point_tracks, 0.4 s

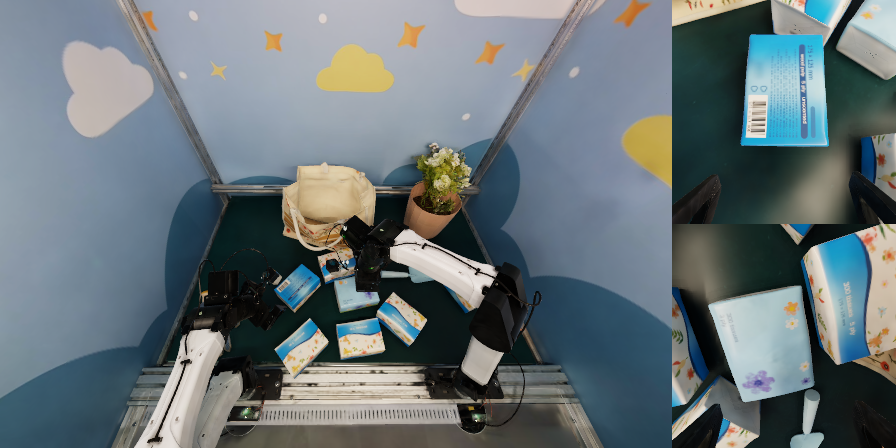R 80 161 713, -12 55 83, -4 -84 55, 94. L -197 232 693, 40 12 91, 77 49 -40, 94. Camera 798, 1 -63 -77
0: (370.4, 259.2, 0.614)
1: (363.1, 293.2, 0.682)
2: (359.5, 258.4, 0.745)
10: (241.2, 308.5, 0.583)
11: (284.4, 311.8, 0.670)
12: (259.9, 288.5, 0.716)

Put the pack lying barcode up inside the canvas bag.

0: (360.3, 261.8, 0.615)
1: (360.5, 298.2, 0.675)
2: (352.3, 264.4, 0.744)
10: (241.2, 308.5, 0.584)
11: (284.4, 311.8, 0.670)
12: (259.9, 288.5, 0.716)
